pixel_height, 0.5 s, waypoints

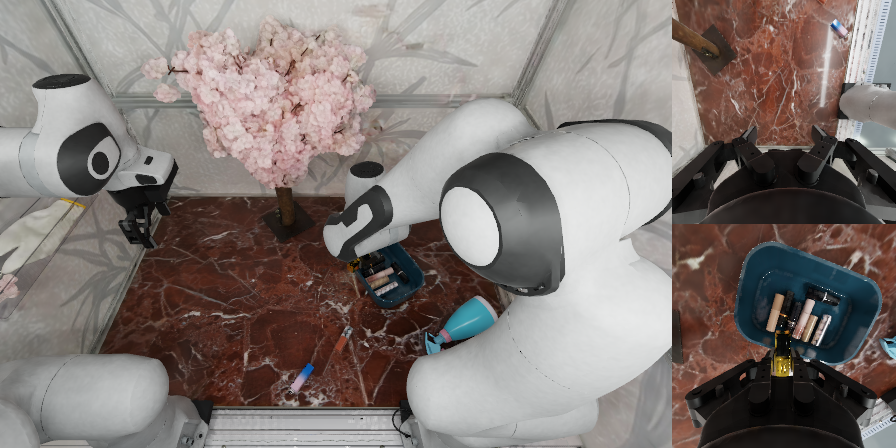R 58 765 515, -1 100 0, 72 0 -69, 21. L -389 544 449, -2 100 1, 2 1 -100, 85. Camera 872, -1 76 65, 100 1 0

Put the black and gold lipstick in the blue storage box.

R368251082500526500479
